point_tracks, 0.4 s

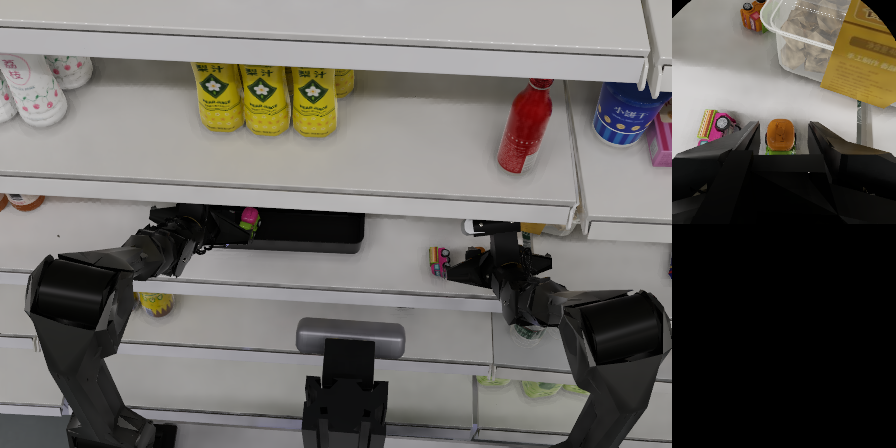R 237 47 1323, -9 -26 96, 99 -11 6, 37. L -192 -14 1335, 18 -23 96, -96 -23 13, 41. Camera 1248, 0 -48 -88
0: (507.5, 278.2, 1.208)
1: (468.2, 255.6, 1.322)
2: (503.3, 251.6, 1.325)
10: (189.2, 233.2, 1.220)
11: (197.8, 210.7, 1.339)
12: (233.7, 219.6, 1.331)

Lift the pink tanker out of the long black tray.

0: (507.6, 281.5, 1.206)
1: (468.9, 260.6, 1.320)
2: (503.3, 256.6, 1.324)
10: (189.2, 233.0, 1.219)
11: (197.7, 210.3, 1.338)
12: (233.7, 219.2, 1.330)
